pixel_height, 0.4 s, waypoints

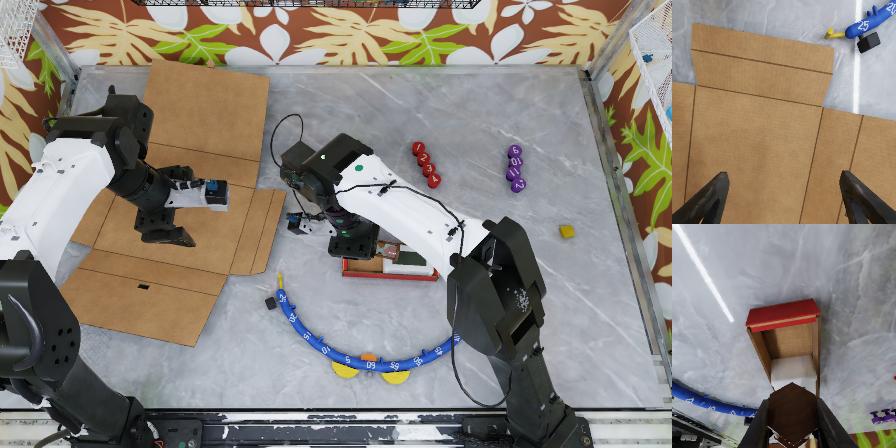R 54 766 306, 26 96 -1, 20 -5 98, 32. L -236 735 338, 34 94 -1, -3 0 -100, 75. Camera 854, 0 91 41, 100 0 0

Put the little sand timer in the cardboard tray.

R354245078497485508468 L191221119499500500501
